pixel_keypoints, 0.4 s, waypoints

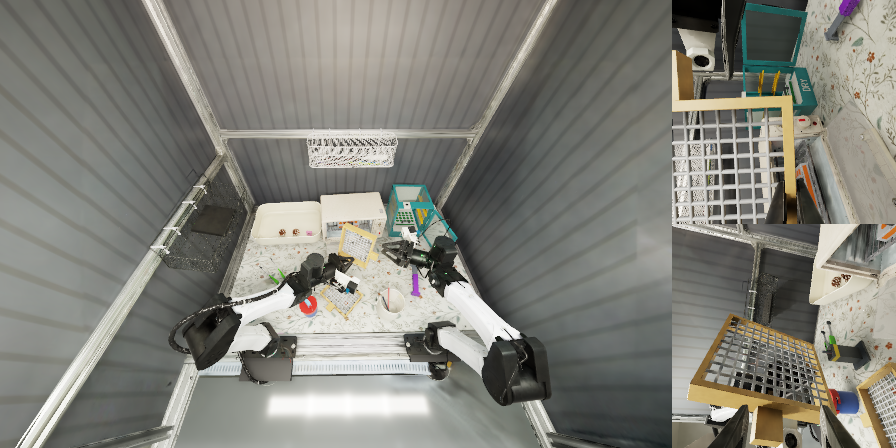R 182 91 717, -92 -23 32, 17 51 84, 49. L 58 142 760, 82 -26 51, -12 79 60, 6. Camera 882, -1 -63 -77

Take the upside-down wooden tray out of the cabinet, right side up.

R595555498562527562568539556 L511560516529565536530560554
